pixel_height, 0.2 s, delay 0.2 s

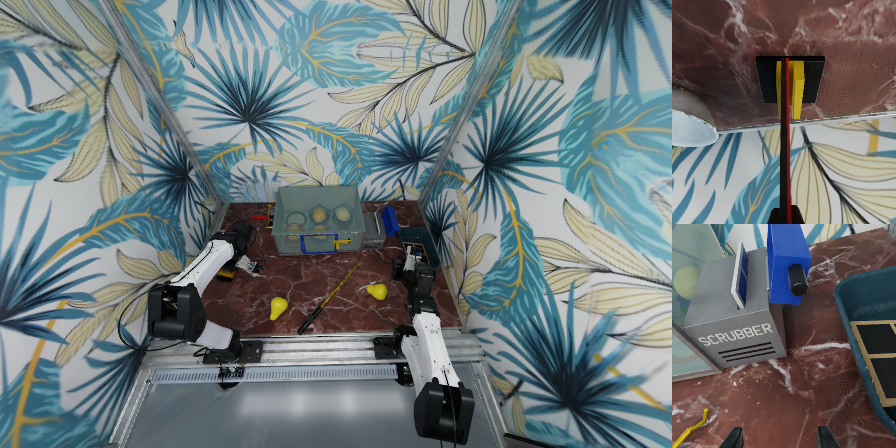R 280 769 399, -6 46 89, 98 21 -4, 39. L -414 783 390, -56 82 14, -22 2 -98, 5. Camera 923, 2 80 60, 100 -3 0

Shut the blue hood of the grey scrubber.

R400249173532496520501 L227263140500500500495
